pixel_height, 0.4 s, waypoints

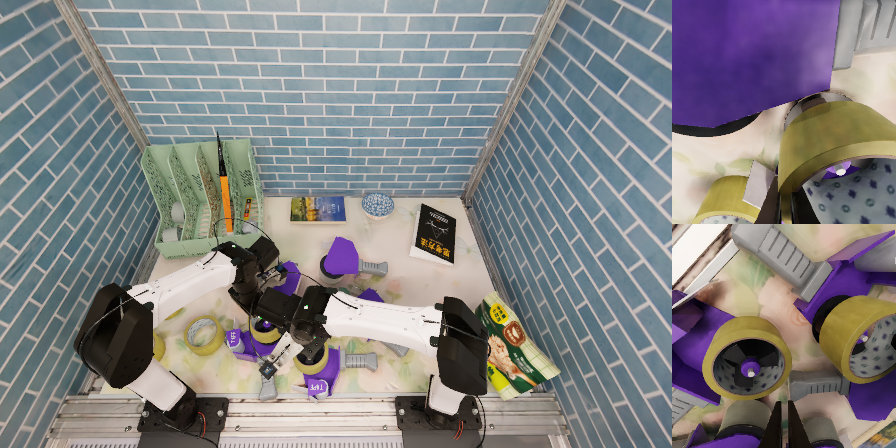R -80 750 262, -18 97 16, -75 -24 61, 5. L -208 798 357, -2 100 -1, 75 1 -66, 7. Camera 880, 1 77 64, 100 -1 0

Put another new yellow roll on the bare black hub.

R299338130500500500499 L256310078499500500521
